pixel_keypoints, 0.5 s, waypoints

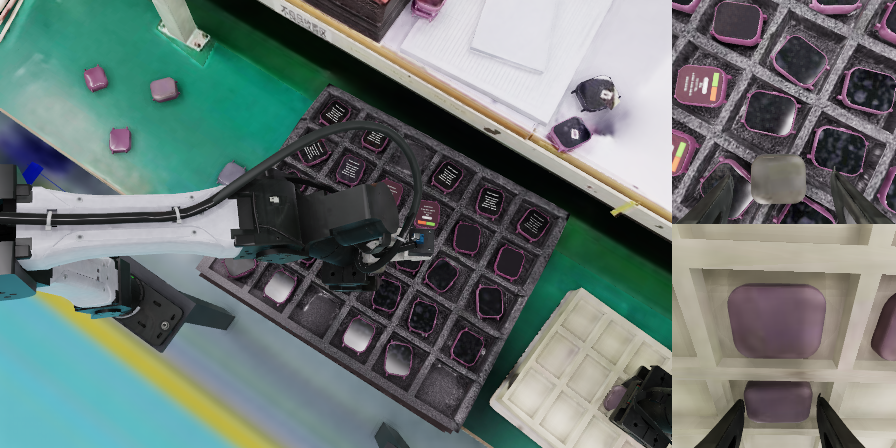R 440 274 759, -2 26 97, -61 76 -22, 49. L 56 46 701, 51 24 83, -6 97 -25, 67. Camera 825, 0 -25 -97

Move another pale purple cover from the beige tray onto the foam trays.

R835777504792739503772791503 L493523523532591523534509521
